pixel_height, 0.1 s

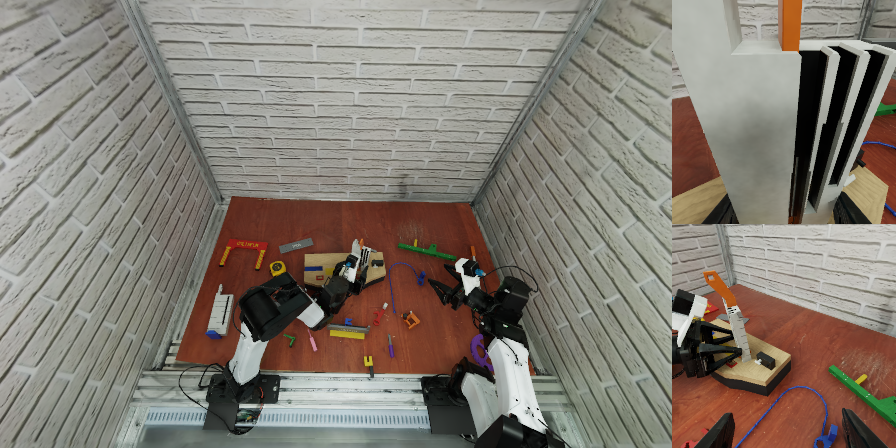R 316 705 370, -62 22 75, 77 -1 64, 70. L 88 820 466, 49 17 86, 87 -2 -49, 61. Camera 915, 1 79 62, 100 -2 0

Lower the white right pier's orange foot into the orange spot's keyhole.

R441275209500500500499 L357265096500529503497
